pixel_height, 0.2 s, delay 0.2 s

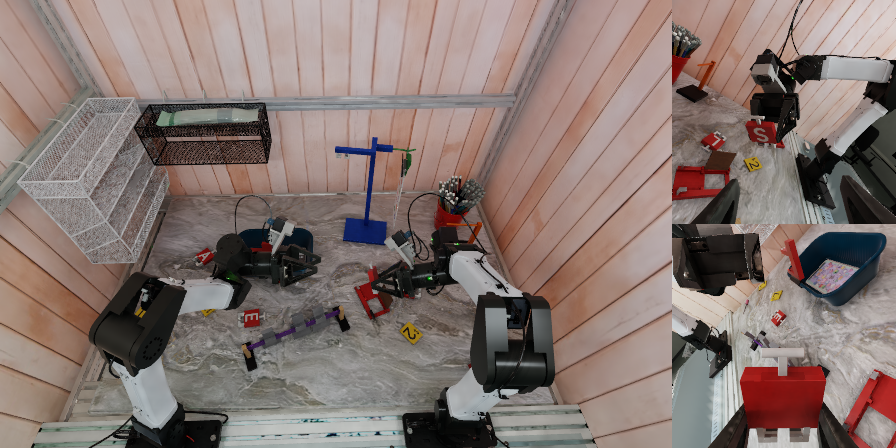R 102 721 412, -92 38 7, 31 62 72, 45. L -53 661 424, 100 -6 -5, -7 -62 -78, 71. Camera 893, 0 77 64, 100 0 0

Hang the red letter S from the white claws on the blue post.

R357271215511498526495 L314264232500500500501
